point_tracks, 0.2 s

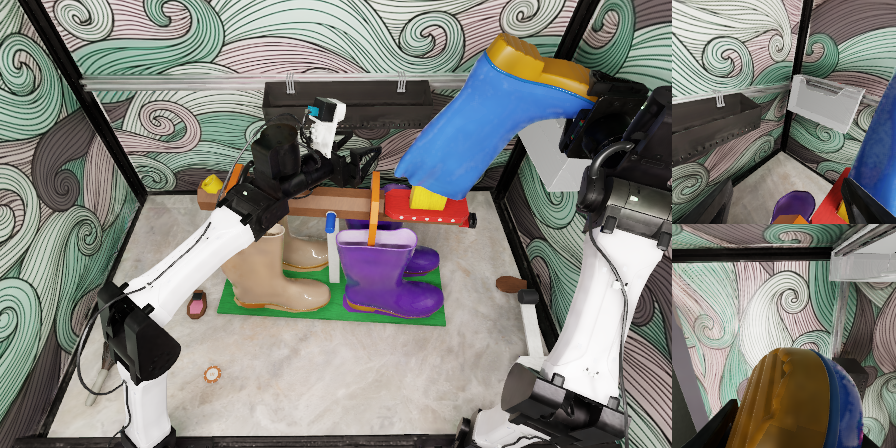R 383 -196 589, 9 -76 65, -1 65 76, 64. L 47 -150 714, 78 -48 40, 62 50 -61, 79. Camera 888, -1 -64 -77
0: (614.7, 145.5, 0.511)
1: (599.7, 70.8, 0.557)
2: (572.1, 120.0, 0.620)
10: (309.1, 170.5, 0.666)
11: (379.3, 153.7, 0.684)
12: (344.5, 133.9, 0.744)

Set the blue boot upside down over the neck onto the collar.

0: (605.5, 146.7, 0.499)
1: (590.0, 70.8, 0.544)
2: (570.4, 114.2, 0.601)
10: (309.1, 170.6, 0.666)
11: (379.3, 153.8, 0.684)
12: (344.5, 133.8, 0.744)
